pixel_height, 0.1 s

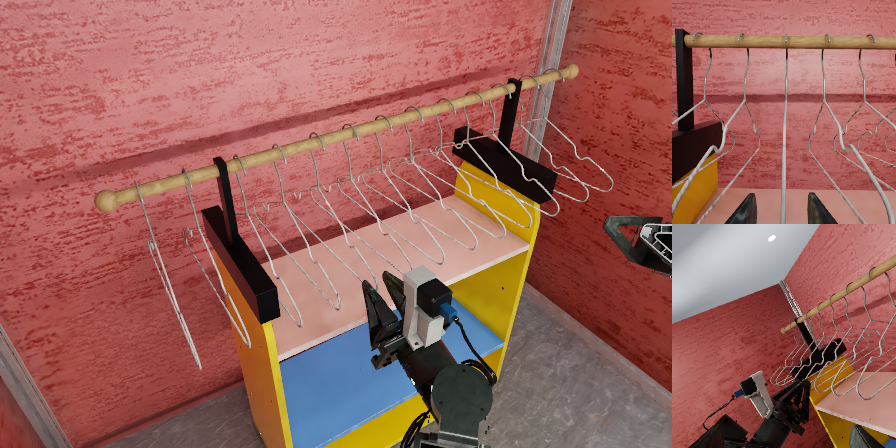R 349 367 496, -92 -38 13, -7 46 88, 69. L 40 432 477, -47 -38 80, 87 -2 50, 30. Camera 952, -2 57 82, 100 3 0

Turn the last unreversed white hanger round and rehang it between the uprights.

R630229585500500500501 L403323511500497500505
